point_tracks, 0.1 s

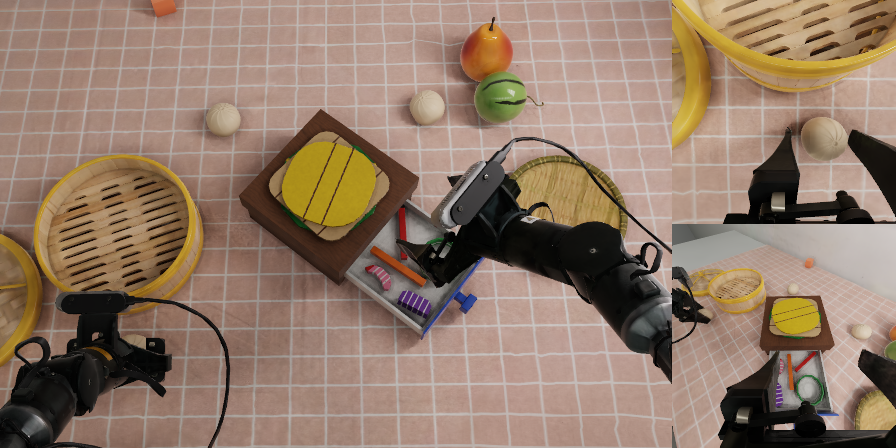R 116 -10 834, -59 -21 78, 63 -72 28, 99. L -274 172 926, 3 4 100, 100 -1 -3, 72. Camera 941, -2 -38 -93
0: (512.1, 238.0, 0.741)
1: (403.2, 251.6, 0.817)
2: (461.9, 180.4, 0.851)
10: (97.2, 368.4, 0.806)
11: (164.6, 353.4, 0.925)
12: (96.3, 353.5, 0.927)

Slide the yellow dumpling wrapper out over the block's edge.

0: (498.2, 215.8, 0.750)
1: (392.1, 241.1, 0.823)
2: (446.4, 170.5, 0.865)
10: (90.4, 363.8, 0.781)
11: (160.5, 348.7, 0.900)
12: (89.7, 347.7, 0.902)
